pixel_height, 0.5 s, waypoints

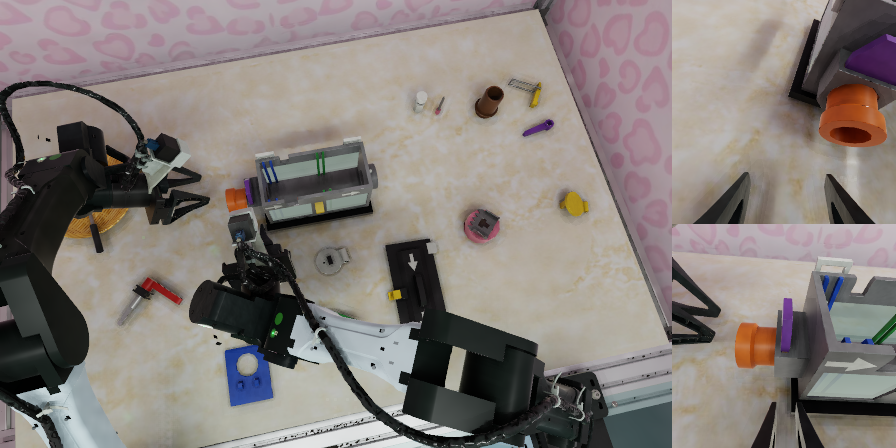R -127 696 185, -16 44 88, 98 -7 21, 14. L -242 721 271, 79 56 23, 42 -23 -88, 52. Camera 767, 0 96 28, 100 0 0

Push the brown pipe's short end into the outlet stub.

R252225105505503508499 L199189045500500500499
